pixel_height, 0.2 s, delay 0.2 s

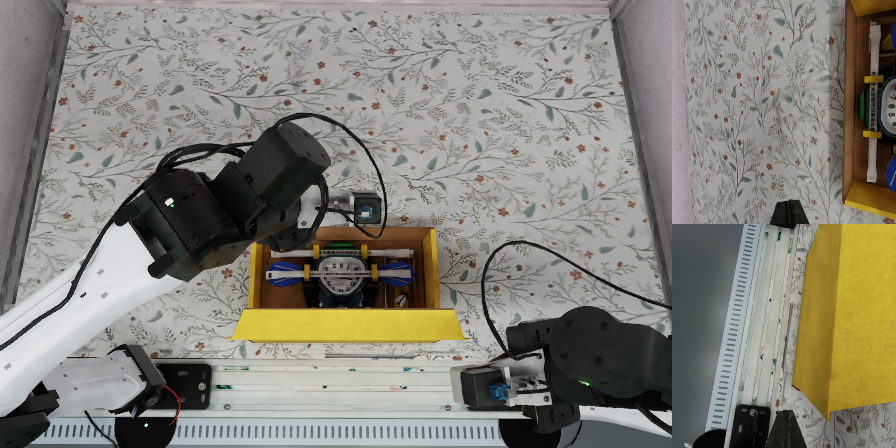R 166 585 22, -60 80 5, -10 -14 98, 0. L -28 603 242, 35 81 47, -2 51 -86, 0. Camera 867, 1 95 31, 100 -1 0

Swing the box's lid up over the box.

R456355243503509513500 L312189260502498501500
